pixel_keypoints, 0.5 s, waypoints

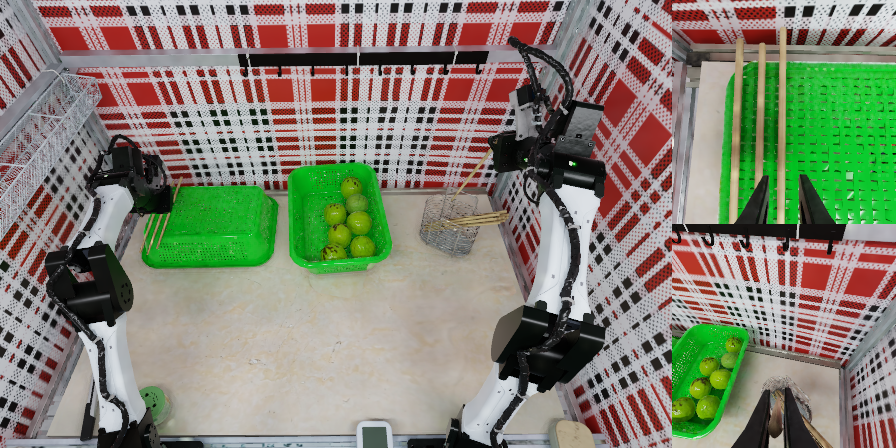R 320 -167 767, -23 -42 88, 97 -16 18, 8. L -462 -53 1038, -1 10 100, 100 -2 1, 20. Camera 903, -1 -64 -77

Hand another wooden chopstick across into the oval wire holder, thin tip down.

R683429606642404591649402591 L314464531342474527327475527
